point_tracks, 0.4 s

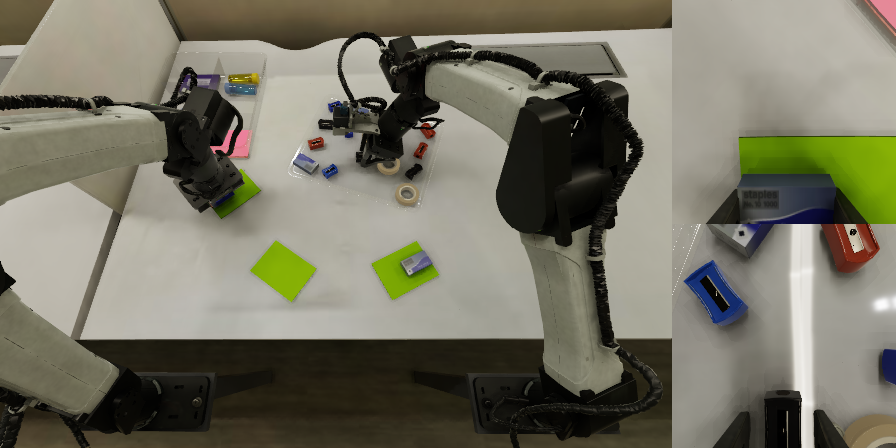R 64 -150 645, -44 37 82, 2 -91 42, 38. L -241 -61 608, -16 22 96, 75 -60 27, 51. Camera 541, -3 -42 -91
0: (398.7, 119.0, 0.547)
1: (365.4, 166.2, 0.633)
2: (364.8, 145.0, 0.657)
10: (203.3, 171.3, 0.493)
11: (233.5, 184.5, 0.617)
12: (204.3, 204.2, 0.599)

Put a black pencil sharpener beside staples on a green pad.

0: (398.6, 117.9, 0.545)
1: (365.2, 159.8, 0.638)
2: (364.9, 149.3, 0.650)
10: (203.4, 171.2, 0.492)
11: (236.7, 182.3, 0.619)
12: (200.9, 206.4, 0.596)
